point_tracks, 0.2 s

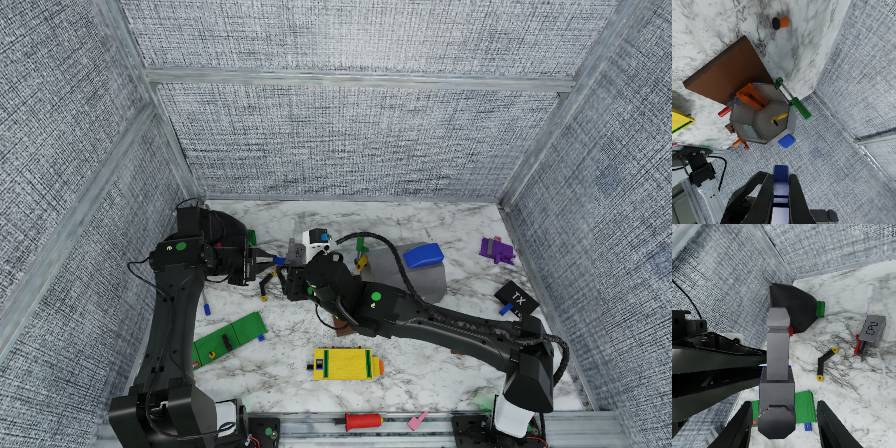R -103 102 718, -65 -23 72, 73 6 68, 46. L -147 82 736, 68 6 73, 1 -100 7, 12. Camera 900, 3 -63 -78
0: (323.6, 290.8, 0.632)
1: (276.9, 270.6, 0.695)
2: (301.6, 269.6, 0.741)
10: (221.6, 261.3, 0.648)
11: (271.4, 253.1, 0.737)
12: (271.0, 267.1, 0.735)

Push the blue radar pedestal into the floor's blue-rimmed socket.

0: (320.7, 286.1, 0.633)
1: (274.3, 264.3, 0.694)
2: (298.6, 264.1, 0.740)
10: (221.6, 261.3, 0.648)
11: (271.4, 255.7, 0.736)
12: (271.1, 264.5, 0.735)
